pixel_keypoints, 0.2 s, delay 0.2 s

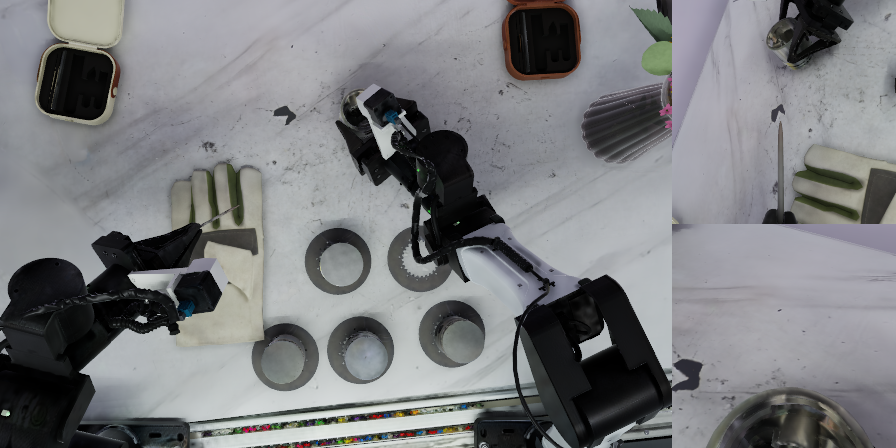R 35 -155 832, -59 -68 43, 77 -64 6, 59. L -165 12 670, 55 -59 59, 33 80 50, 2. Camera 865, 2 -5 -100

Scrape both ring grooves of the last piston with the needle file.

R602433429522389446540360451 L274620500361523497354505500
